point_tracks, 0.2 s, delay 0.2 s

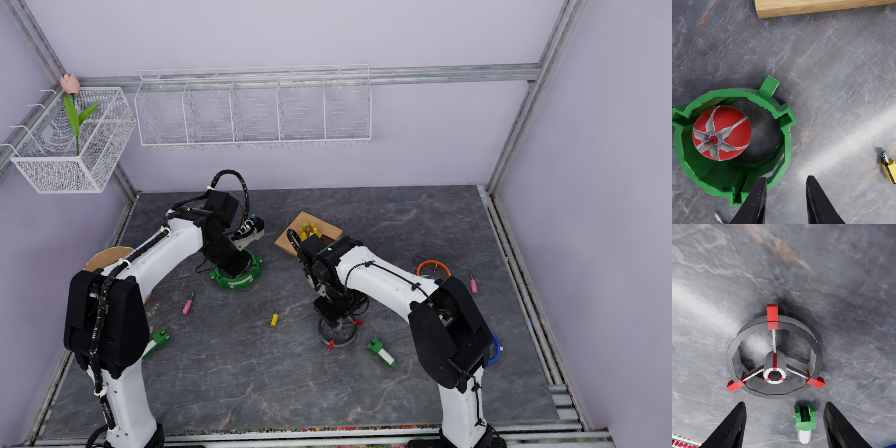R 12 213 878, 4 62 79, 76 -53 38, 56. L -237 110 947, 15 45 88, 80 47 -38, 29. Camera 888, -1 -63 -78
0: (339.8, 291.2, 0.784)
1: (328.7, 326.3, 0.864)
2: (353.6, 306.0, 0.893)
10: (220.8, 249.0, 0.841)
11: (247.9, 273.3, 0.937)
12: (234.0, 263.1, 0.956)

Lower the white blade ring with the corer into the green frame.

0: (337.6, 291.5, 0.788)
1: (325.3, 327.2, 0.865)
2: (350.3, 307.1, 0.896)
10: (220.6, 249.1, 0.840)
11: (247.8, 273.0, 0.936)
12: (234.2, 263.0, 0.955)
